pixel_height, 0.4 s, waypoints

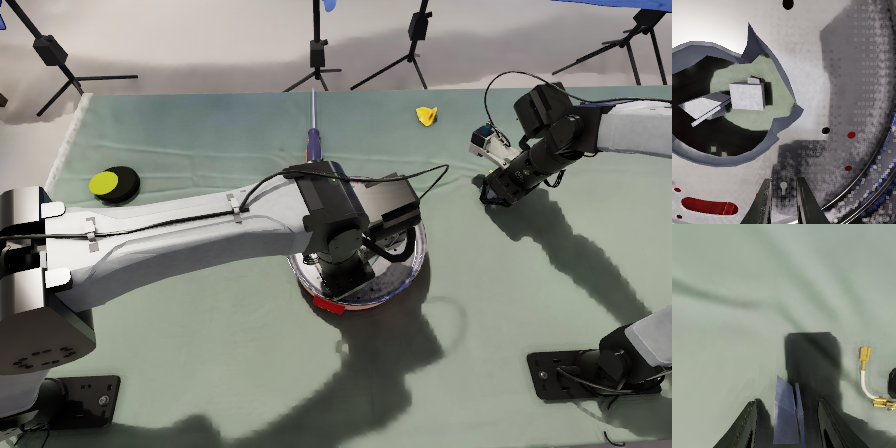R 338 573 364, -12 98 15, 80 0 60, 45. L 26 529 177, 9 99 5, 47 0 -88, 19. Camera 589, 3 89 45, 100 -3 0

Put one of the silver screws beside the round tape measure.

R493194016500500500501 L339275055500499501497
